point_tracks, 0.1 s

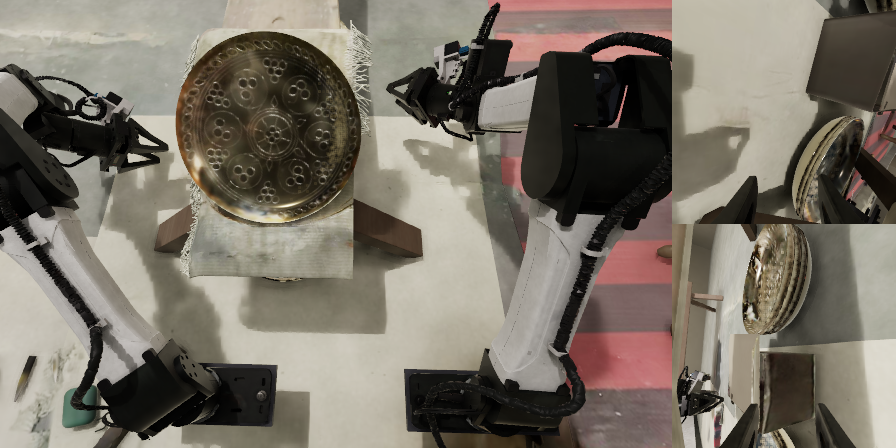R 123 -261 686, -68 -36 64, 56 30 77, 39. L -361 -144 690, 67 6 74, 68 -44 -58, 42. Camera 699, -1 -36 -93
0: (450.7, 101.9, 0.609)
1: (390.8, 85.0, 0.663)
2: (403.2, 102.6, 0.709)
10: (85.4, 138.3, 0.601)
11: (163.4, 144.1, 0.672)
12: (151.9, 161.3, 0.708)

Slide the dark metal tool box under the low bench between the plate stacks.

0: (449.8, 104.5, 0.604)
1: (388.3, 89.3, 0.658)
2: (401.9, 105.9, 0.704)
10: (85.3, 138.1, 0.601)
11: (163.3, 143.9, 0.672)
12: (151.8, 161.2, 0.708)
